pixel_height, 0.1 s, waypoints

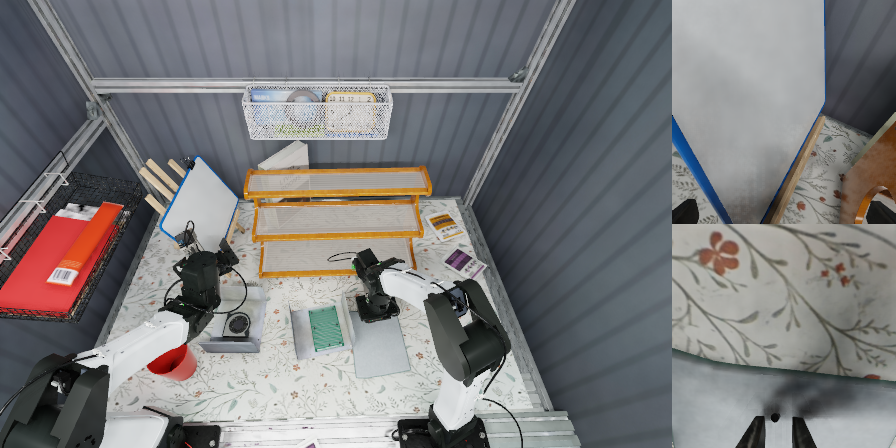R 116 860 365, -1 100 1, 98 1 22, 16. L -329 689 477, -31 28 91, 90 -21 38, 92. Camera 880, 1 77 64, 100 -1 0

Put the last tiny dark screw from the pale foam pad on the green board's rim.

R372318013498500499501 L207249191
